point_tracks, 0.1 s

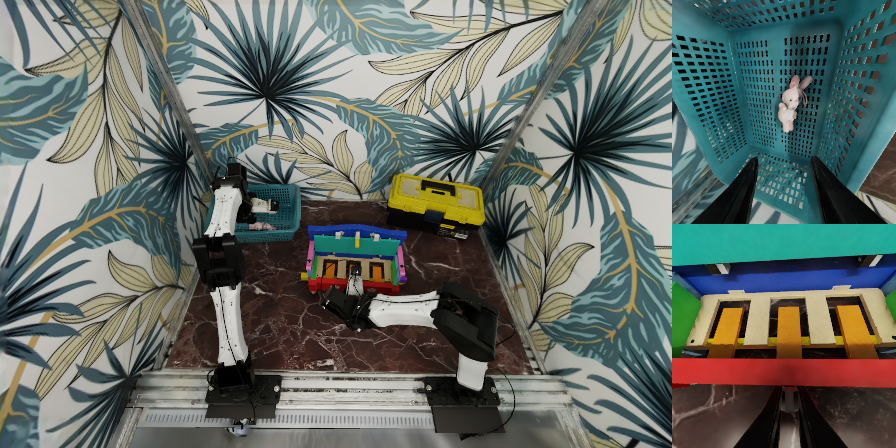R 57 229 898, 4 -13 99, 100 7 -3, 17. L -316 -34 1003, -4 31 95, 6 95 -31, 56. Camera 893, 2 -63 -78
0: (354.1, 308.0, 0.779)
1: (347.6, 291.9, 0.899)
2: (358.6, 292.7, 0.898)
10: (242.0, 202.3, 0.889)
11: (251.2, 224.5, 0.991)
12: (251.9, 205.5, 1.015)

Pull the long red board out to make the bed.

0: (354.4, 312.3, 0.767)
1: (347.8, 296.7, 0.886)
2: (357.5, 297.3, 0.886)
10: (242.1, 202.3, 0.889)
11: (251.3, 224.5, 0.991)
12: (252.0, 205.4, 1.015)
